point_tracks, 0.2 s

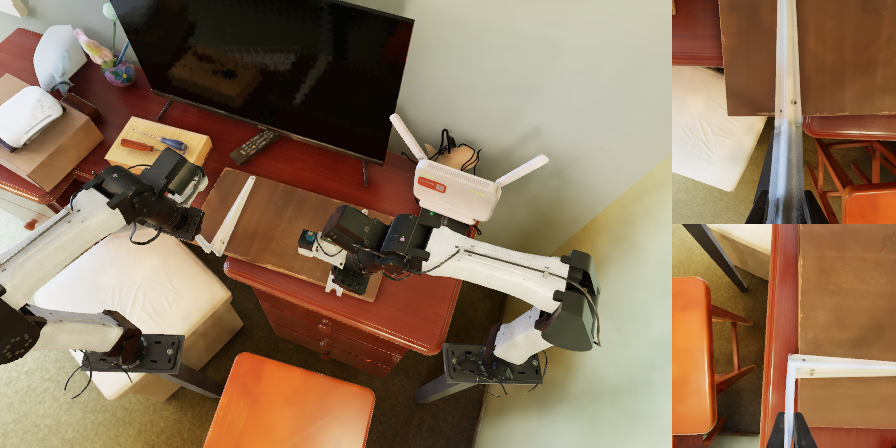R 2 95 826, -42 29 86, 32 -84 44, 6. L -309 9 883, 7 24 97, 94 30 -14, 23. Camera 962, 1 -47 -88
0: (365.8, 258.6, 0.722)
1: (335.0, 277.4, 0.820)
2: (339.2, 265.7, 0.831)
10: (165.9, 213.3, 0.767)
11: (200.9, 231.3, 0.880)
12: (183.1, 225.3, 0.886)

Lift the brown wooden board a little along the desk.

0: (367.7, 254.8, 0.724)
1: (337.2, 274.9, 0.821)
2: (340.4, 266.2, 0.830)
10: (165.2, 208.6, 0.760)
11: (196.0, 225.3, 0.875)
12: (187.6, 222.6, 0.878)
